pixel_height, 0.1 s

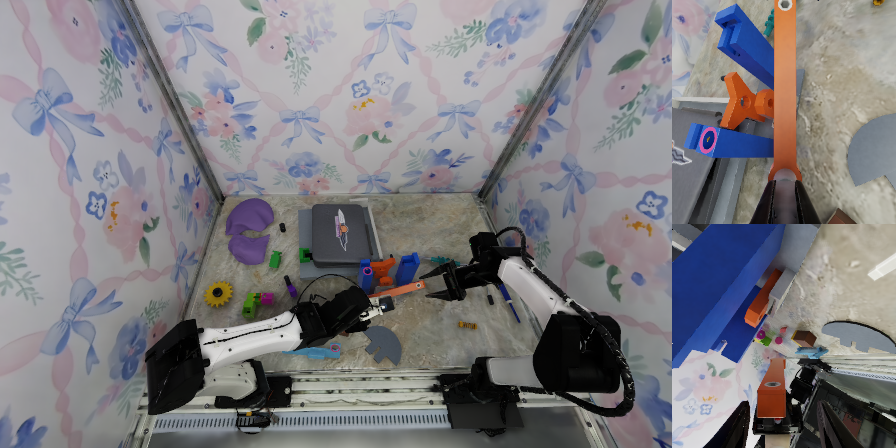R 262 741 358, -78 62 6, 30 47 -83, 49. L 82 746 310, 54 64 54, 28 47 -84, 14. Camera 900, 0 78 62, 100 0 0

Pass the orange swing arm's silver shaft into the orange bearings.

R423284154501502503501 L366303155500500500486
